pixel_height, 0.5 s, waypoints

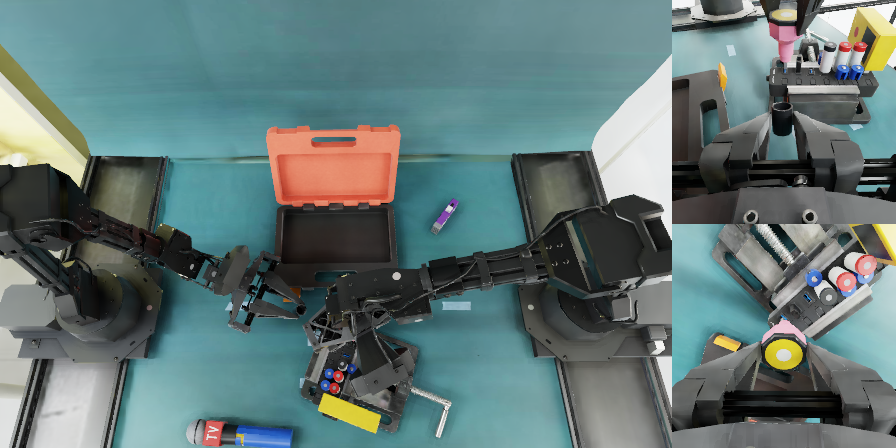R 16 739 149, 3 100 1, -90 3 -44, 42. L -90 792 193, 90 30 -32, -34 1 -94, 21. Camera 873, -2 91 42, 100 2 0

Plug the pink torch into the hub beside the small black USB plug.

R354326131500501500458 L296309081500500500479
